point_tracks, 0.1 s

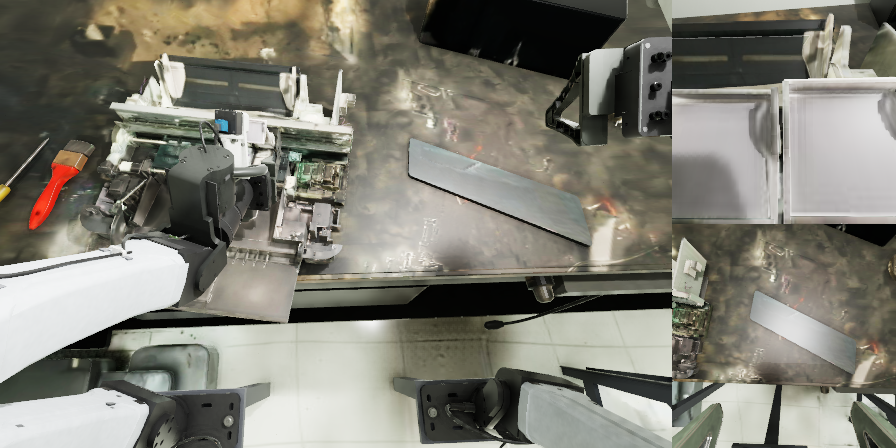R 253 -104 320, -4 -10 99, 100 -6 4, 92. L -141 -104 561, 9 -63 77, 99 11 -3, 65. Camera 568, 1 -38 -92
0: (773.4, 67.7, 0.201)
1: (546.7, 116.8, 0.318)
2: (662.3, 110.7, 0.322)
10: (226.2, 203.3, 0.469)
11: (276.1, 163.5, 0.560)
12: (225.3, 158.2, 0.562)

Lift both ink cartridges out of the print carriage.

0: (773.6, 67.6, 0.201)
1: (546.8, 116.7, 0.318)
2: (662.4, 110.6, 0.322)
10: (216.8, 207.1, 0.442)
11: (269.1, 161.6, 0.530)
12: (218.5, 156.5, 0.532)
